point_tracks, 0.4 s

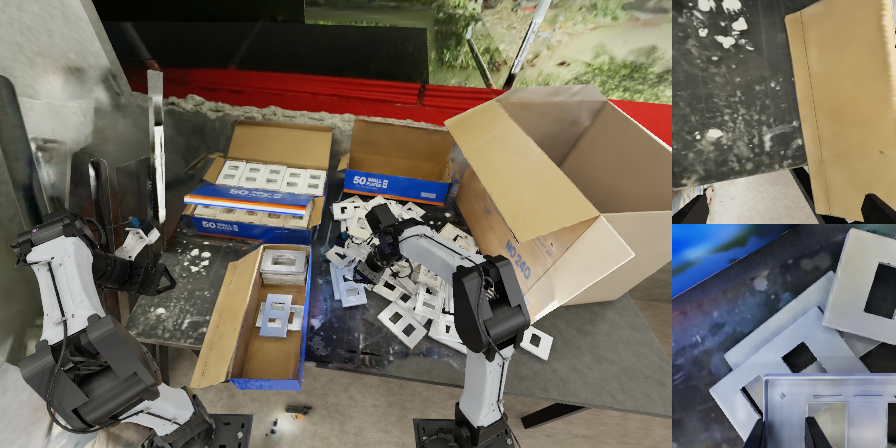R 61 142 894, -42 52 74, 46 -58 67, 24. L -398 127 720, 24 36 90, 96 6 -27, 89. Camera 841, 3 -64 -76
0: (381.8, 256.7, 0.804)
1: (355.0, 282.0, 0.879)
2: (361.8, 270.8, 0.908)
10: (106.7, 269.5, 0.612)
11: (174.7, 285.0, 0.706)
12: (134.4, 279.5, 0.735)

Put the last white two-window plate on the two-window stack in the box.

0: (363.2, 250.8, 0.727)
1: (338.0, 278.6, 0.805)
2: (342.1, 269.7, 0.825)
10: (106.7, 269.4, 0.612)
11: (174.8, 285.0, 0.705)
12: (134.3, 279.5, 0.736)
